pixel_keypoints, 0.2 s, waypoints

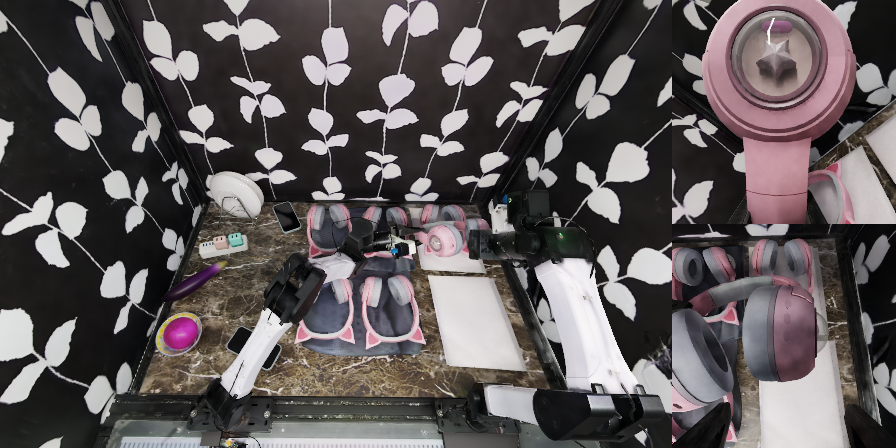R 373 54 733, 8 9 99, 100 5 -9, 78. L 248 34 876, 99 -15 -5, 16 96 22, 31. Camera 897, 2 -64 -77

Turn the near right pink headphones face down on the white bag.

R674534518629535516673540512 L544528504584523507584516503
